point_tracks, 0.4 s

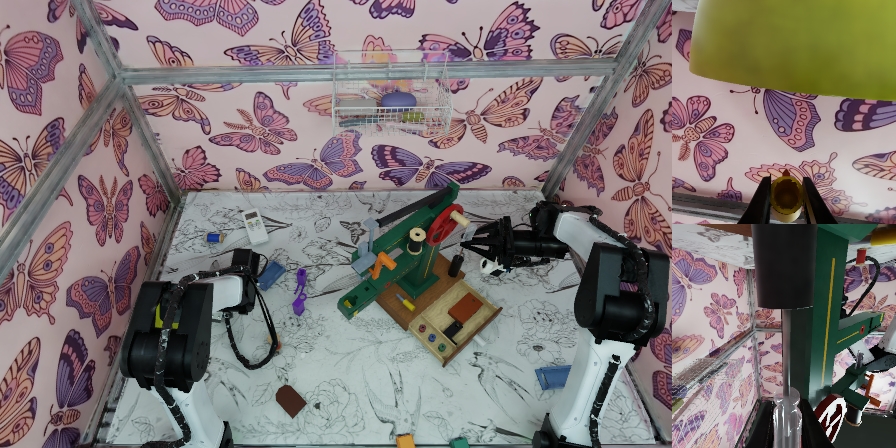R 292 36 866, -97 -4 22, -17 76 -63, 17. L -367 161 852, -98 2 18, -8 83 -56, 23. Camera 880, -2 -64 -77
0: (525.9, 243.1, 0.840)
1: (467.1, 234.0, 0.878)
2: (467.8, 247.0, 0.855)
10: (218.9, 298.0, 0.831)
11: (164.7, 306.8, 0.840)
12: (171.0, 288.5, 0.864)

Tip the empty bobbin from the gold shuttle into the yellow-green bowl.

0: (526.6, 242.4, 0.837)
1: (467.6, 236.2, 0.871)
2: (468.0, 244.1, 0.857)
10: (218.9, 298.9, 0.830)
11: (165.1, 305.0, 0.841)
12: (170.4, 291.9, 0.861)
